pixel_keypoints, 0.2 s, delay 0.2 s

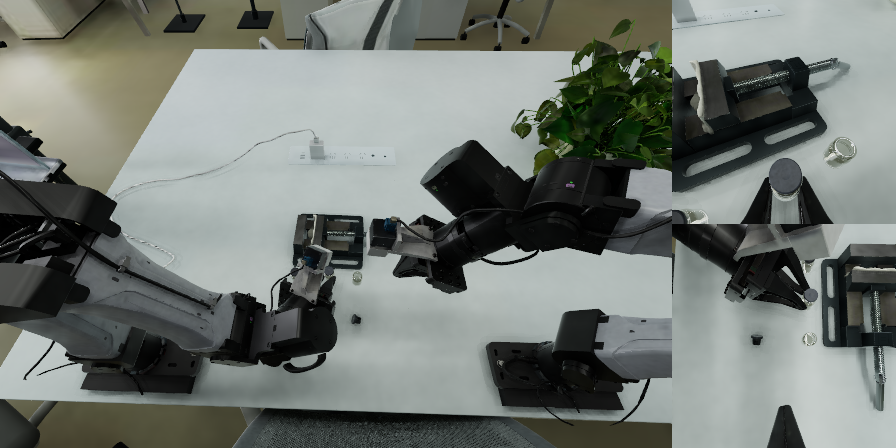R 104 78 461, -51 47 72, 4 -83 56, 0. L -18 110 567, 42 -37 83, 89 35 -30, 20. Camera 563, -1 -56 -83

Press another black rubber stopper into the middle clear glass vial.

L459646528495589529483582519
